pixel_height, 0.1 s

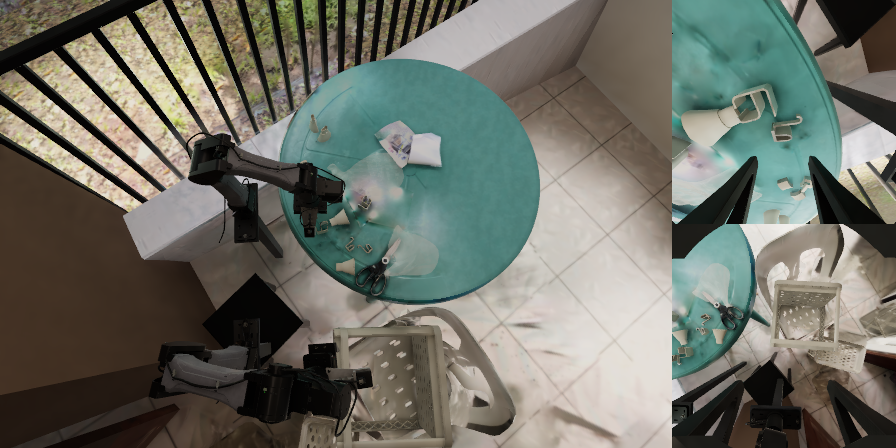R 3 866 -102, 44 90 6, 10 2 -99, 92. L -79 1112 369, 0 100 1, -100 0 -1, 55. Camera 1180, 0 96 28, 100 0 0

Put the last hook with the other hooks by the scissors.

R337373314500500500500 L313210067500500499501
